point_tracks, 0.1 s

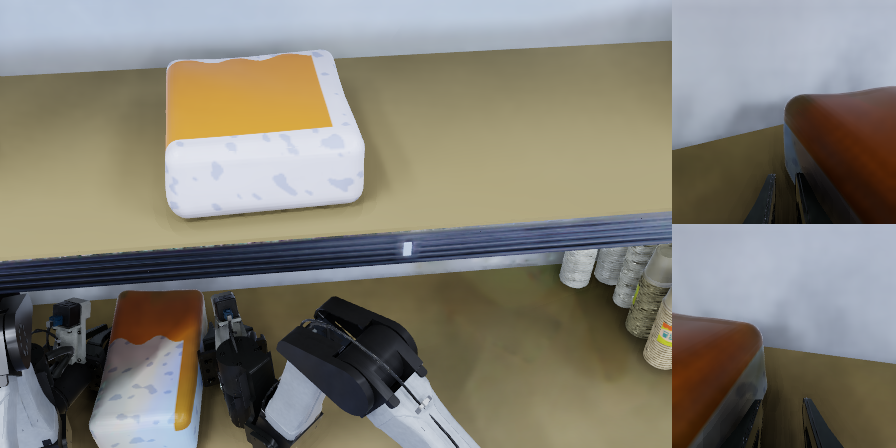R -179 162 1158, -33 -51 79, 94 -21 26, 30. L -357 170 1147, 31 -52 80, 95 15 -27, 16. Camera 868, -1 -80 -61
0: (239.7, 378.4, 1.063)
1: (207.0, 330.7, 1.152)
2: (237.9, 323.0, 1.165)
10: (61.0, 386.0, 1.052)
11: (117.8, 334.9, 1.142)
12: (98.0, 330.4, 1.152)

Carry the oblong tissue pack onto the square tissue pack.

0: (231.3, 372.3, 1.038)
1: (193.1, 324.3, 1.121)
2: (225.1, 315.5, 1.137)
10: (67.8, 379.8, 1.032)
11: (131.0, 331.0, 1.117)
12: (114.8, 325.5, 1.129)
